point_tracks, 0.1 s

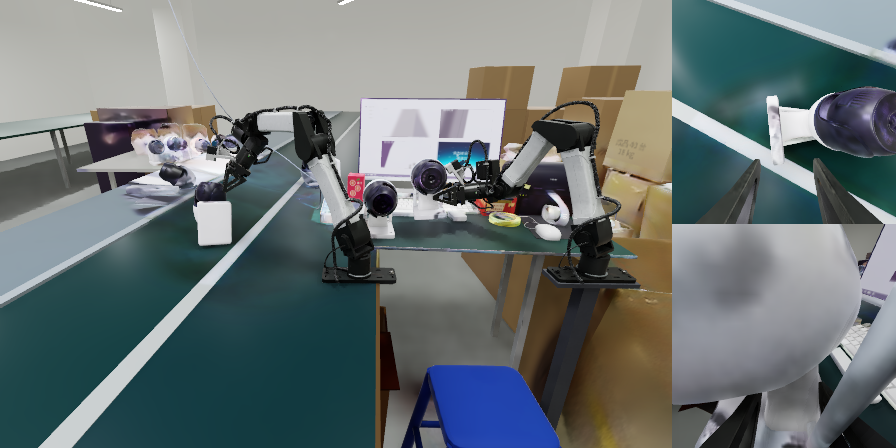R 344 -97 1230, -98 11 18, 15 -25 96, 57. L -356 -122 1152, -59 80 10, -30 -34 89, 54. Camera 489, 0 -93 -37
0: (471.7, 191.6, 1.208)
1: (436.8, 197.9, 1.193)
2: (434.1, 194.0, 1.266)
10: (247.1, 156.0, 1.140)
11: (225.8, 183.6, 1.185)
12: (226.4, 189.1, 1.119)

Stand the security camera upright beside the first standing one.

0: (467.7, 195.2, 1.211)
1: (432.8, 197.5, 1.203)
2: (430.9, 193.7, 1.236)
10: (246.4, 157.5, 1.141)
11: (223.4, 183.6, 1.185)
12: (224.4, 189.9, 1.120)
